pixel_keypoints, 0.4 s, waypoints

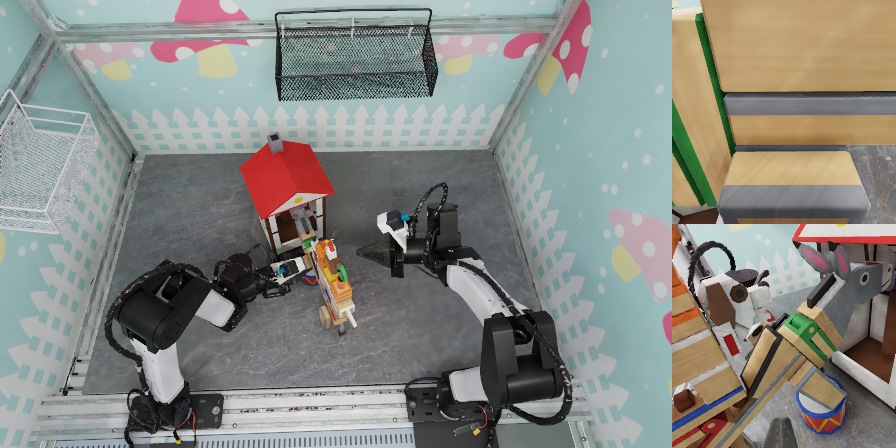R 59 62 882, -98 4 18, 10 -73 68, 0. L -68 91 983, 87 -33 37, 37 92 -6, 30. Camera 986, 2 -51 -86

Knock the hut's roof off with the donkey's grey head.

R546514620496509597498499589 L427583500474562501471549499
